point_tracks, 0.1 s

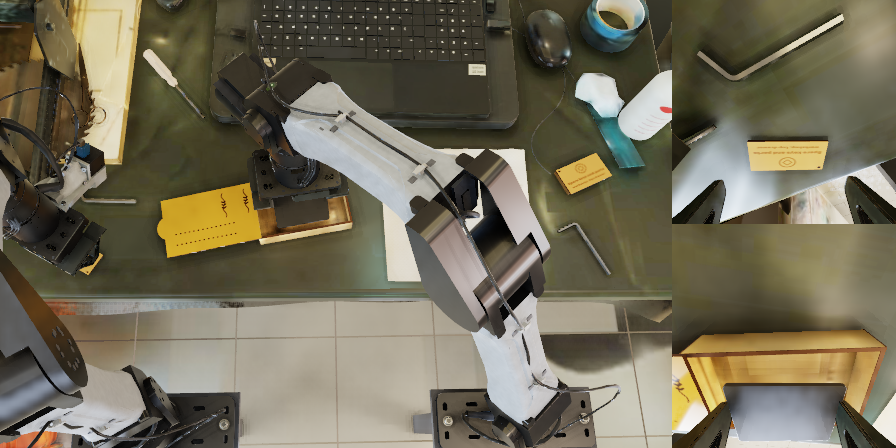R -49 -39 845, -1 34 94, 98 -16 7, 74. L -359 24 822, -2 33 94, 88 45 -14, 86. Camera 823, 3 -31 -95
0: (295.0, 156.3, 0.732)
1: (265.6, 200.9, 0.842)
2: (333.8, 190.0, 0.848)
10: (22.8, 210.7, 0.709)
11: (97.8, 260.5, 0.815)
12: (31.4, 224.2, 0.829)

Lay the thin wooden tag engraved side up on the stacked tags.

0: (294.1, 154.0, 0.730)
1: (279.5, 195.9, 0.841)
2: (318.0, 189.6, 0.845)
10: (24.1, 211.4, 0.710)
11: (98.8, 261.5, 0.815)
12: (32.5, 225.3, 0.830)
